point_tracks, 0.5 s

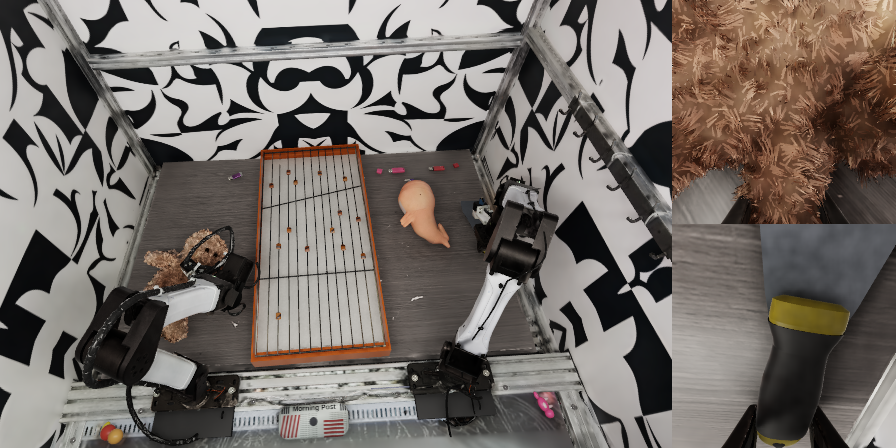R 443 70 1107, 2 58 82, 98 -16 9, 31. L -352 185 1025, -55 9 83, 61 -64 47, 34. Camera 980, -1 -56 -83
0: (499.7, 224.4, 1.009)
1: (477.7, 249.1, 1.104)
2: (494.1, 246.3, 1.109)
10: (220.3, 294.5, 0.925)
11: (214.9, 284.5, 1.037)
12: (199.9, 298.7, 1.012)

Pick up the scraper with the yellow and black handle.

0: (499.7, 224.0, 1.008)
1: (478.9, 248.7, 1.104)
2: (492.8, 246.3, 1.108)
10: (220.1, 295.1, 0.927)
11: (213.8, 285.4, 1.037)
12: (201.9, 297.2, 1.018)
